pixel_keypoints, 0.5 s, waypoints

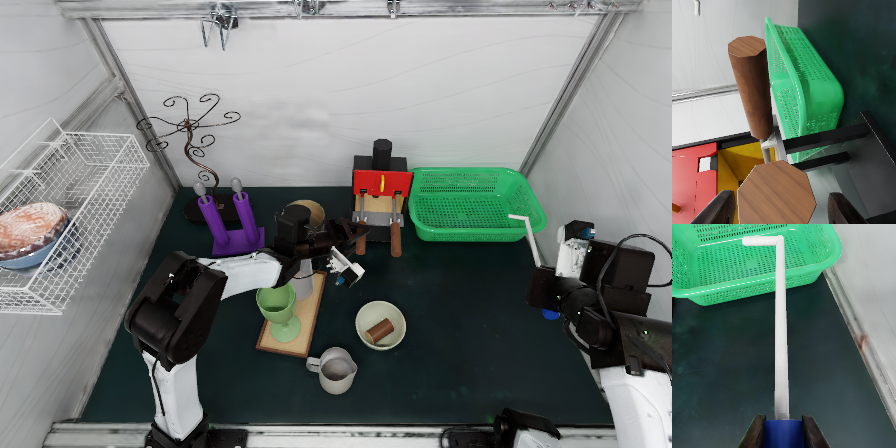R 384 100 607, 19 -12 97, 97 18 -17, 22. L 60 32 799, 91 -13 40, -24 61 75, 55. Camera 792, -1 -65 -76

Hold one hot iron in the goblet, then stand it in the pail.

R740614502700579499711582505 L479532500523523474526517526
